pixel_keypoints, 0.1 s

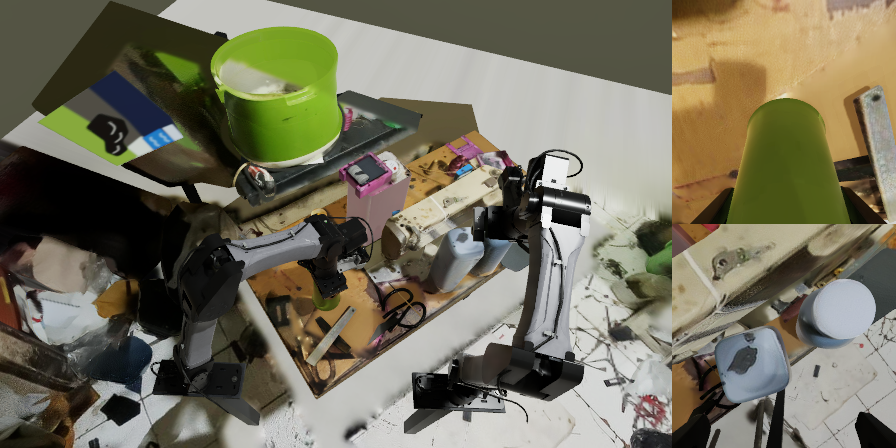R 341 11 819, 1 14 99, 100 6 -2, 92. L -26 158 993, 0 56 83, 46 74 -50, 65. Camera 993, 0 -56 -83

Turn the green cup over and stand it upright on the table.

R671503500613503488660519510 L487547460494591476485570456
